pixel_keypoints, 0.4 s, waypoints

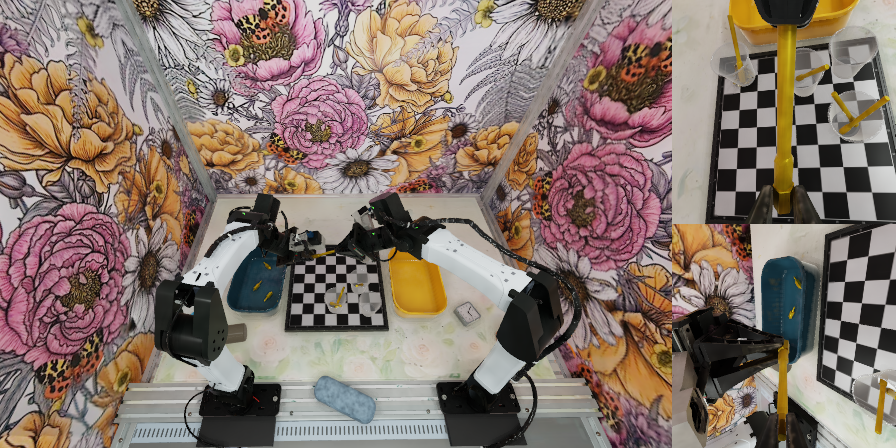R 10 69 772, -79 26 55, 60 51 62, 6. L -75 92 819, 67 37 64, -2 87 -49, 14. Camera 879, 1 -64 -77

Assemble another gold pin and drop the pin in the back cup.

R542523500502536503505540497 L441526498475559489476535500
